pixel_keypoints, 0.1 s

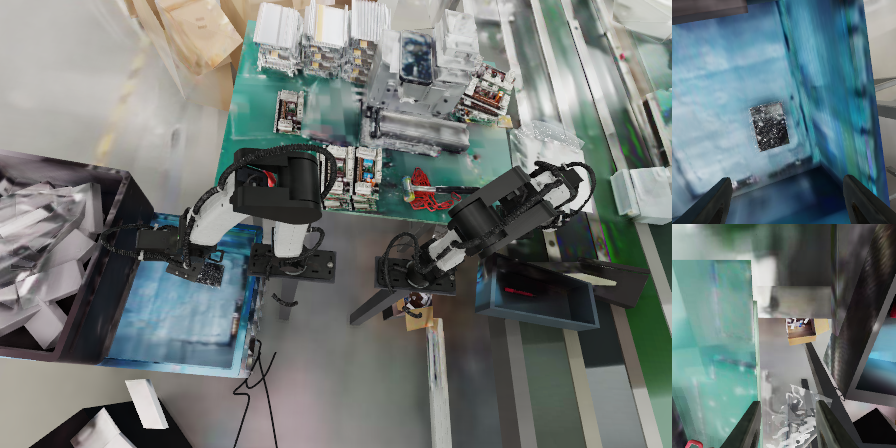R 429 16 951, 3 37 93, -5 93 -37, 38. L -349 69 896, -37 13 92, 34 -90 26, 80. Camera 875, 16 -38 -91

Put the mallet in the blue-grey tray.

R675468499654484500657518494 L358538500367513501347573499
